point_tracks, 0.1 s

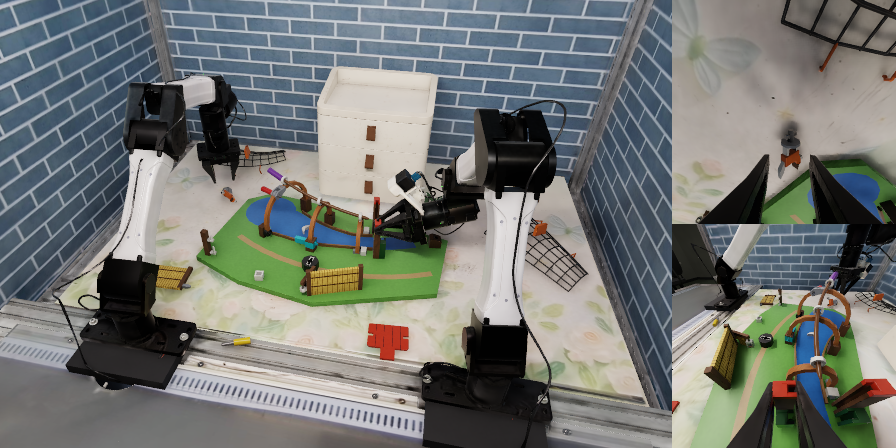R 94 5 979, -95 21 21, 4 -61 79, 20. L -291 -123 1204, -1 76 65, 96 -17 21, 42. Camera 704, 0 -79 -62
0: (437.8, 214.3, 0.954)
1: (381.0, 232.4, 0.963)
2: (380.4, 220.5, 0.995)
10: (216.1, 135.5, 1.126)
11: (235.7, 174.7, 1.211)
12: (211.2, 178.3, 1.198)

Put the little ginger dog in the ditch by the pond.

0: (448.7, 217.5, 0.956)
1: (392.0, 233.0, 0.978)
2: (391.8, 227.3, 0.994)
10: (216.1, 135.7, 1.126)
11: (235.7, 174.8, 1.211)
12: (211.1, 178.4, 1.198)
